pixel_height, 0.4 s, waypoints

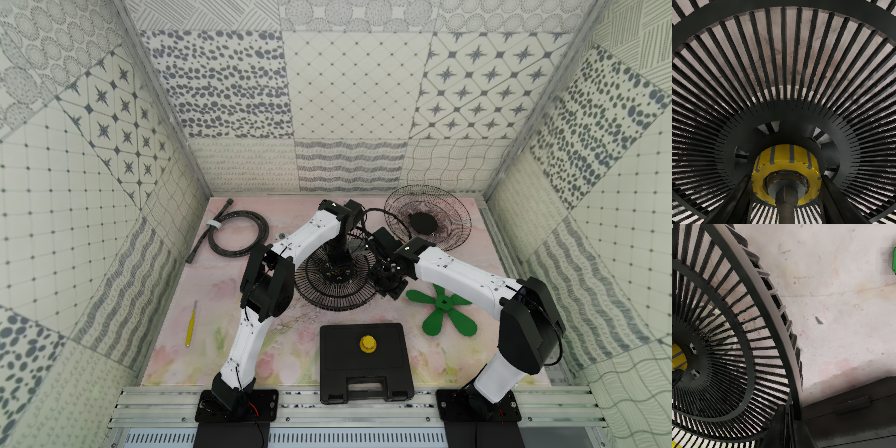R 124 770 386, -20 97 15, 77 25 -59, 4. L 7 794 477, 1 100 1, 33 1 -94, 47. Camera 875, 1 78 63, 100 -1 0

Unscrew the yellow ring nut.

R377289105500500500496 L336266078499388499489
